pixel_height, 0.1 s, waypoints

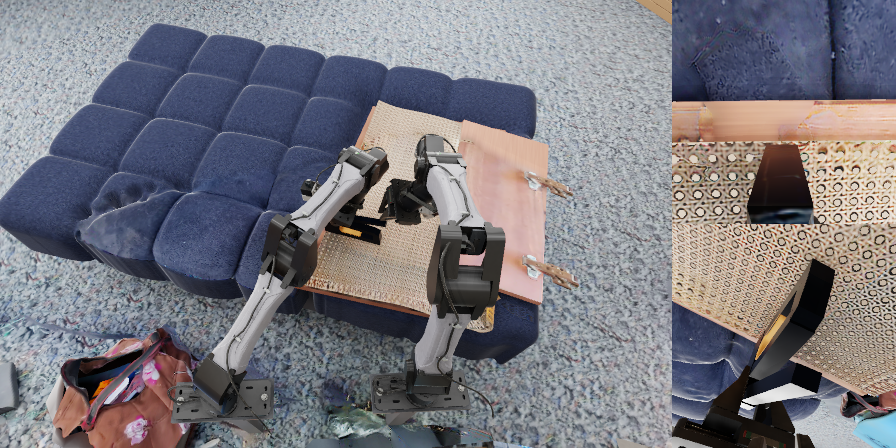R 128 813 542, -46 87 17, 9 23 -97, 15. L 12 896 582, -26 96 11, 33 -2 94, 22. Camera 963, 1 85 53, 100 -1 0

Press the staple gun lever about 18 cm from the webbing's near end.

R384219128500500500499 L335223046501500500478
